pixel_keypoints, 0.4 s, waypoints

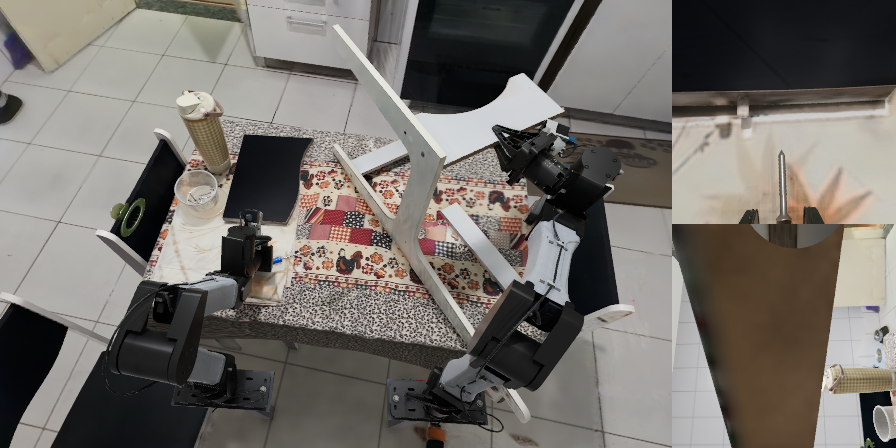R 303 -171 757, -62 -70 35, -6 49 87, 13. L -194 50 1012, 7 -33 94, 100 9 -4, 21. Camera 925, 1 -49 -87

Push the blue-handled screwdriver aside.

R710427500661360508657371493 L412559506431530505418528505
